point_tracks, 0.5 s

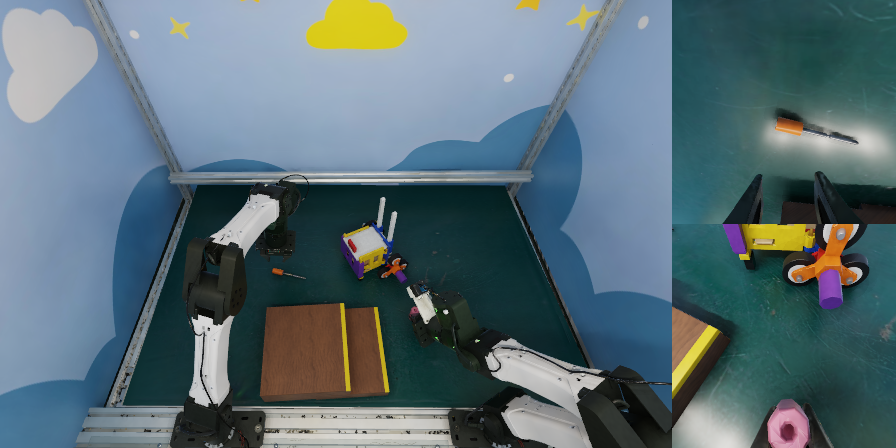R 204 236 889, -34 -3 94, 87 -40 30, 20. L -166 95 963, -12 63 77, 99 5 12, 35. Camera 892, -1 -63 -78
0: (445.0, 330.7, 0.776)
1: (409.0, 319.4, 0.882)
2: (421.5, 311.9, 0.895)
10: (276.2, 231.7, 0.870)
11: (286.5, 258.4, 0.966)
12: (266.6, 257.6, 0.959)

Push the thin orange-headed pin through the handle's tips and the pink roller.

0: (444.9, 330.8, 0.776)
1: (412.1, 317.5, 0.886)
2: (418.3, 313.8, 0.892)
10: (279.3, 231.5, 0.862)
11: (286.4, 253.2, 0.968)
12: (268.1, 260.0, 0.945)
